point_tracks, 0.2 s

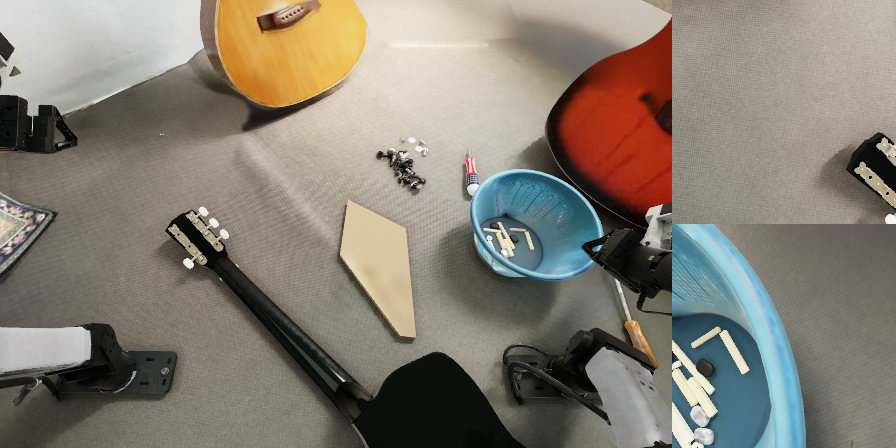R 469 54 642, 0 -9 100, 80 60 5, 43. L -436 -123 525, 0 2 100, 100 2 0, 92. Camera 707, 0 -49 -87
0: (659.4, 268.7, 0.522)
1: (585.9, 244.0, 0.640)
2: (612.7, 265.1, 0.644)
10: (-52.4, 112.2, 0.405)
11: (74.6, 140.3, 0.525)
12: (-2.4, 138.4, 0.524)

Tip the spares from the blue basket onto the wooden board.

0: (653.1, 266.4, 0.533)
1: (582.7, 243.2, 0.652)
2: (609.9, 264.8, 0.654)
10: (-52.5, 112.1, 0.405)
11: (74.6, 140.2, 0.525)
12: (-2.4, 138.2, 0.524)
